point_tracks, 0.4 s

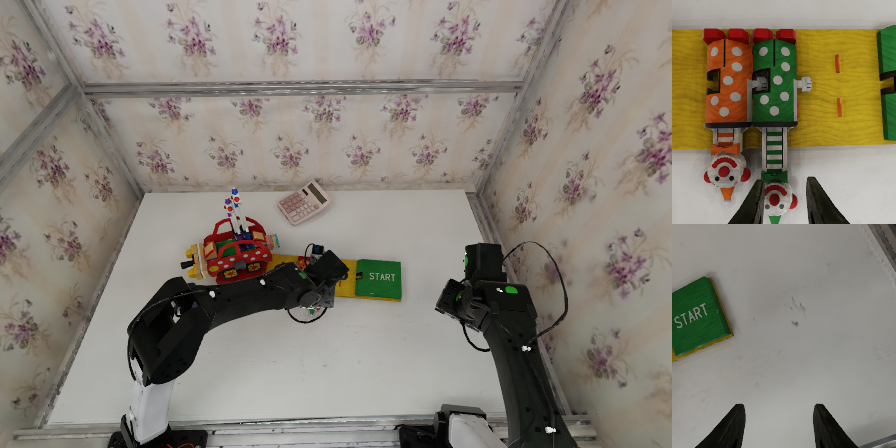R 261 182 786, 4 27 96, 87 46 -16, 50. L -51 180 928, 7 19 98, 99 8 -9, 30. Camera 878, 1 -65 -76
0: (473.1, 304.1, 0.671)
1: (440.5, 299.2, 0.792)
2: (469.9, 314.9, 0.780)
10: (309.9, 293.2, 0.811)
11: (326.0, 294.5, 0.926)
12: (306.9, 292.6, 0.930)

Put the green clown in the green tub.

0: (473.2, 304.1, 0.671)
1: (440.5, 299.2, 0.792)
2: (470.0, 314.9, 0.780)
10: (308.8, 291.2, 0.815)
11: (323.7, 292.2, 0.932)
12: (304.8, 290.2, 0.935)
